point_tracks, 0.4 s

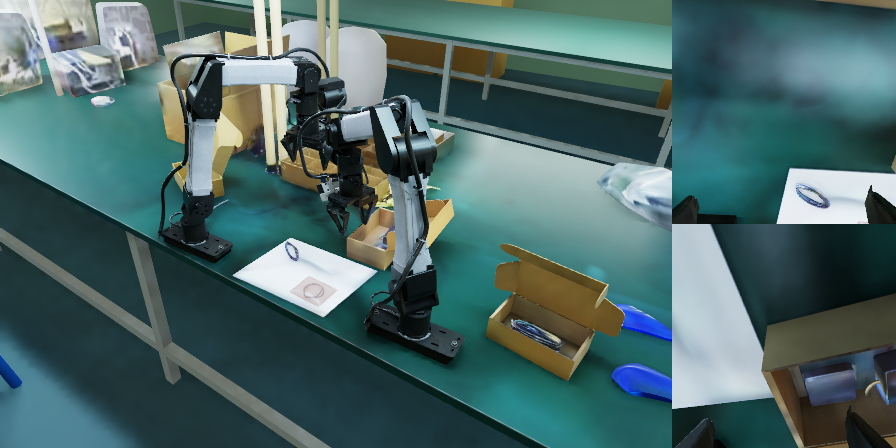R 43 3 1252, 8 88 48, 73 -37 58, 71. L -72 -168 1369, 1 82 58, 87 27 -40, 91. Camera 785, 0 -84 -55
0: (350.7, 180.3, 1.195)
1: (340.3, 232.2, 1.226)
2: (366.5, 218.3, 1.278)
10: (307.0, 119.8, 1.299)
11: (327.0, 166.2, 1.346)
12: (291.7, 156.9, 1.391)

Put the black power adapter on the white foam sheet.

0: (375.4, 170.7, 1.219)
1: (369.7, 222.9, 1.247)
2: (386.3, 206.2, 1.311)
10: (307.0, 119.7, 1.299)
11: (327.1, 166.1, 1.346)
12: (291.7, 156.9, 1.391)
